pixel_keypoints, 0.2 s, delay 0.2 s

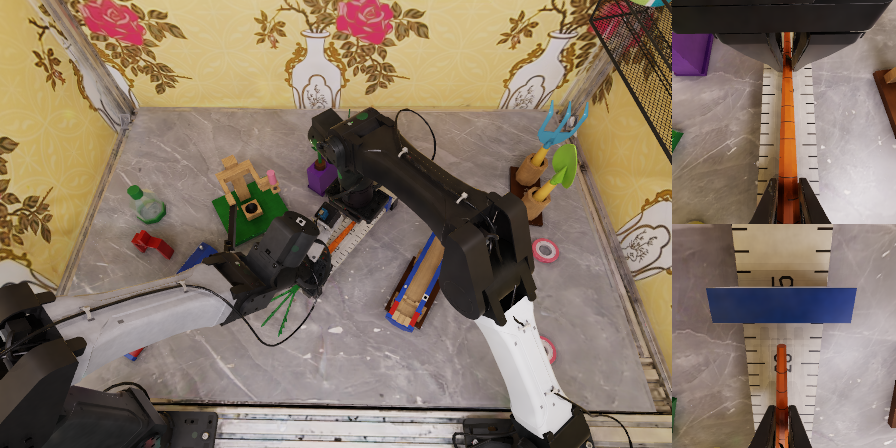R 42 -14 747, 6 45 89, 78 54 -32, 8. L -25 60 708, 43 -10 90, 78 54 -31, 14. Camera 726, -2 -49 -87

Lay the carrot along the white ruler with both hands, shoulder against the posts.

R521448519517491514525499517 L453569515494556513482543511
